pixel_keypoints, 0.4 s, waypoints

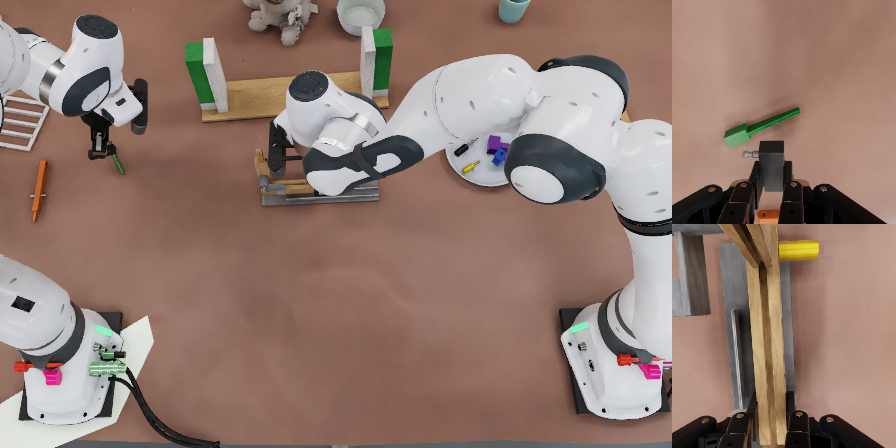R -30 -86 1369, 2 42 91, -1 -91 42, 24. L -512 -163 1358, -29 51 81, 15 86 -49, 20. Camera 1232, -1 -41 -91

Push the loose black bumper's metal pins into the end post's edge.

R484400500486448504486436496 L257311497279378499282368493
